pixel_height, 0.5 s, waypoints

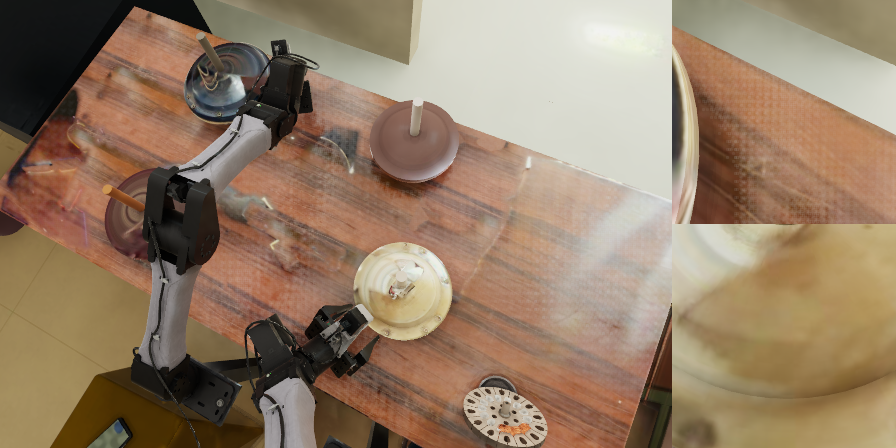R -53 816 35, 63 59 50, 63 -2 -78, 73. L -203 820 554, -9 66 75, 100 5 8, 29. Camera 851, -12 96 27, 99 12 0

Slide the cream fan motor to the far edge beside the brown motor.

R373310028499496502501 L259093118467558533501
